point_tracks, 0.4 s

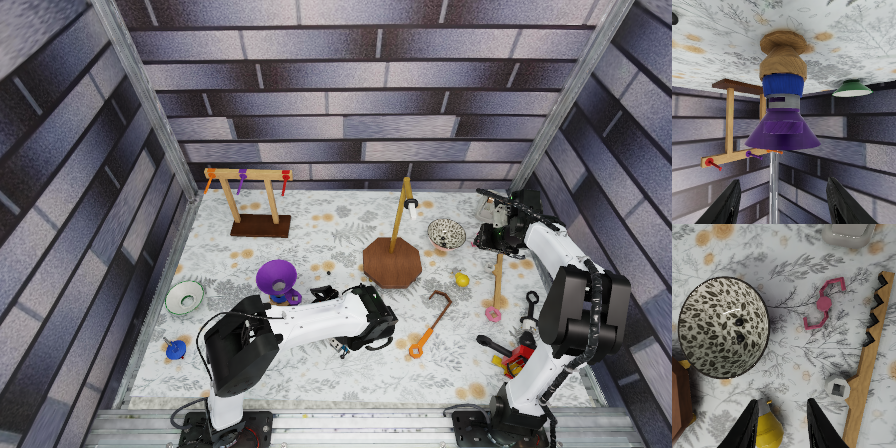R 416 53 959, -12 18 98, 97 22 8, 36. L -75 182 795, -61 -18 77, -71 55 -44, 60. Camera 893, 0 -63 -78
0: (509.0, 236.6, 0.842)
1: (473.6, 240.6, 0.957)
2: (492.2, 244.9, 0.961)
10: (335.4, 322.1, 0.703)
11: (290.9, 312.9, 0.777)
12: (316.8, 290.7, 0.813)

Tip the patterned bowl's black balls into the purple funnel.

0: (503.1, 234.0, 0.870)
1: (467.1, 233.1, 0.983)
2: (483.4, 239.4, 0.992)
10: (335.3, 322.1, 0.703)
11: (290.6, 313.1, 0.777)
12: (316.8, 290.7, 0.813)
